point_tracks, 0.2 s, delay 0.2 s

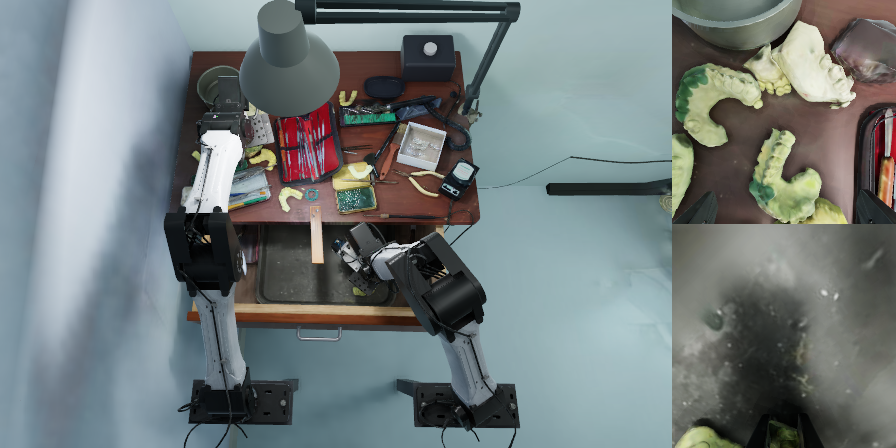R 78 134 1072, -9 24 97, 63 -74 24, 18. L -215 -212 985, -9 -16 98, 97 -24 5, 85. Camera 916, -1 -33 -94
0: (374.1, 269.0, 0.956)
1: (361.5, 280.9, 1.067)
2: (370.4, 269.7, 1.077)
10: (239.3, 132.5, 0.867)
11: (267.6, 130.4, 0.988)
12: (224.7, 140.5, 0.982)

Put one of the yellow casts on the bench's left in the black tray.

0: (372.8, 268.6, 0.953)
1: (361.0, 278.0, 1.066)
2: (365.7, 272.1, 1.071)
10: (239.2, 132.6, 0.867)
11: (267.7, 130.4, 0.987)
12: (224.3, 140.5, 0.982)
